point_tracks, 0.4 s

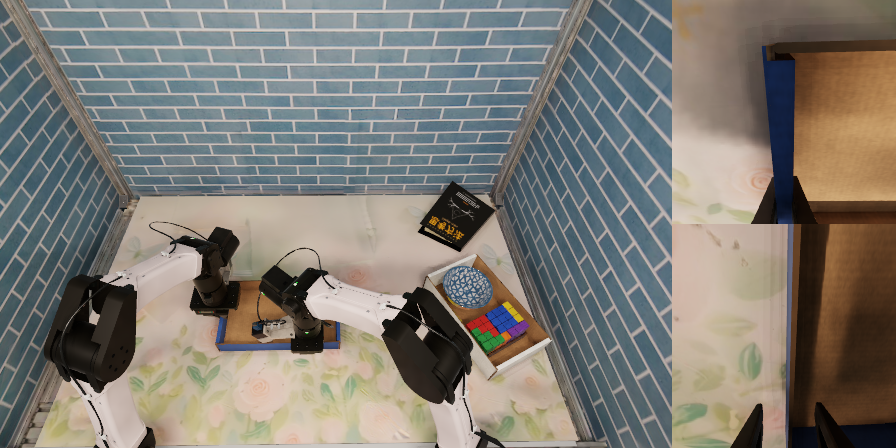R -64 266 883, -5 60 80, -4 -80 60, 35. L -270 216 940, -1 65 76, 100 -1 2, 9. Camera 895, 0 -64 -77
0: (306.9, 320.4, 0.788)
1: (307.6, 354.4, 0.866)
2: (307.7, 330.3, 0.900)
10: (211.8, 287.5, 0.849)
11: (229.4, 314.1, 0.940)
12: (217.5, 314.3, 0.940)

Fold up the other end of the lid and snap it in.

0: (306.8, 307.2, 0.744)
1: (306.8, 344.3, 0.822)
2: (307.2, 319.1, 0.856)
10: (213.1, 288.9, 0.852)
11: (228.2, 314.5, 0.944)
12: (219.8, 314.7, 0.943)
